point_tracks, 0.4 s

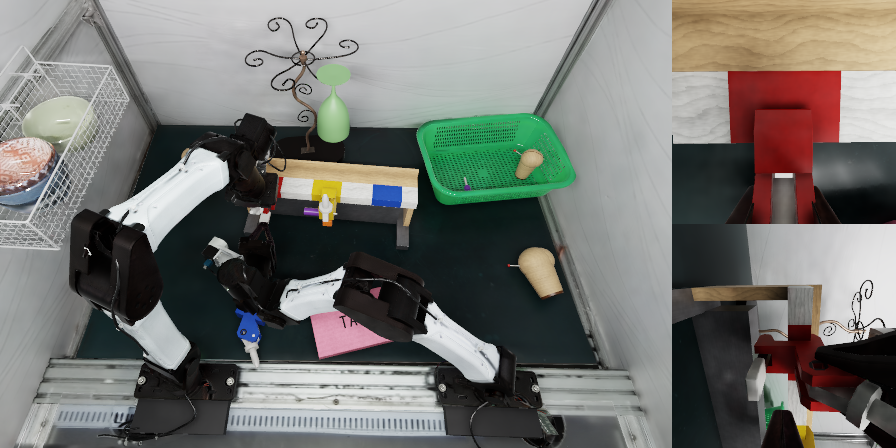R -165 9 871, 2 -80 59, 2 -59 -80, 0. L -167 -55 865, 4 23 97, 100 8 -6, 32. Camera 861, 0 -54 -84
0: (255.4, 274.9, 0.799)
1: (263.5, 230.4, 0.879)
2: (262.3, 225.2, 0.862)
10: (247.0, 181.2, 0.749)
11: (272.7, 200.3, 0.864)
12: (249.9, 198.6, 0.867)

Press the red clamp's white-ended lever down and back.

0: (254.5, 274.9, 0.803)
1: (262.3, 230.8, 0.883)
2: (261.0, 225.6, 0.867)
10: (247.7, 181.0, 0.752)
11: (266.5, 199.3, 0.868)
12: (257.7, 198.7, 0.869)
